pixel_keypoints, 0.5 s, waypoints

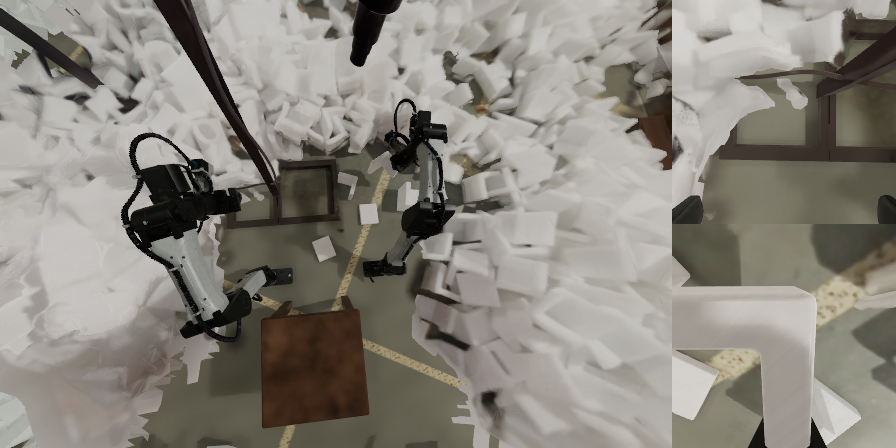R 250 -240 781, -10 7 99, 81 -57 13, 16. L -352 -81 589, -7 -30 95, 99 -10 4, 94. Camera 894, 4 -18 -98

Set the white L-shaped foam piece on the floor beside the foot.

R574410619558426603562423600 L365474500
